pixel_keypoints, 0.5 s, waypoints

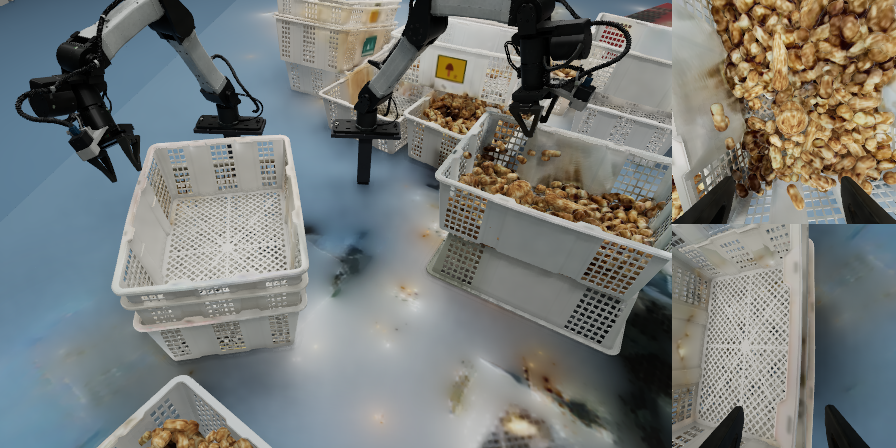R -455 -113 957, 39 90 20, -92 38 10, 57. L 451 -223 999, 24 84 49, -65 51 -55, 77. Camera 911, 0 -73 -68

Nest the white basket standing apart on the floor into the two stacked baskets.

R259329498304397503271419504 L698272501689366498708339502
